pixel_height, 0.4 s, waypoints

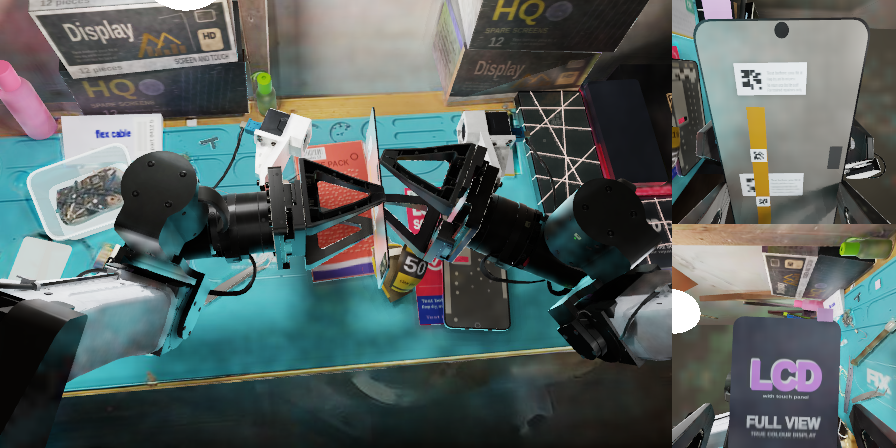R 75 494 224, -92 1 39, 0 100 -2, 95. L 53 494 195, 99 1 12, 1 -100 3, 73. Camera 653, 5 94 35, 100 -5 0

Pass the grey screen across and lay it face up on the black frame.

R385179157500502499500 L366213158500500500493
